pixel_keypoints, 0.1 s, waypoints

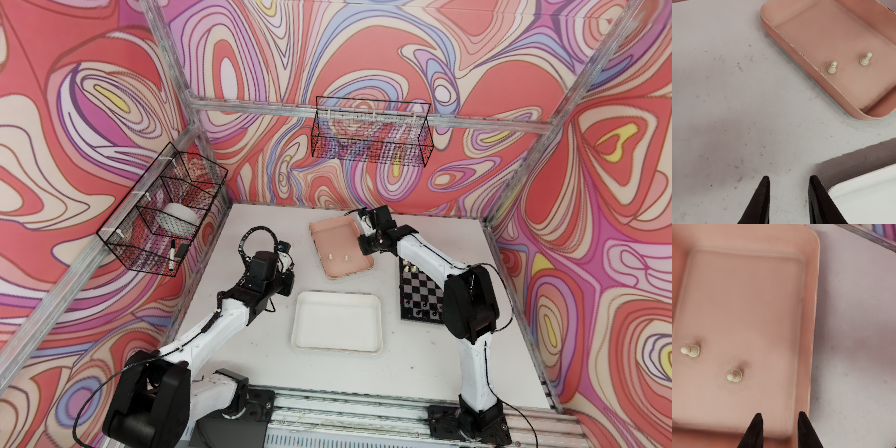R 104 67 965, -27 12 96, 91 -30 29, 20. L -152 153 852, 22 -11 97, 95 25 -19, 22. Camera 882, 3 -65 -76

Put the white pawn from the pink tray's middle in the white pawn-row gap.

R534527501518534502525530499 L434591500457574501448570499
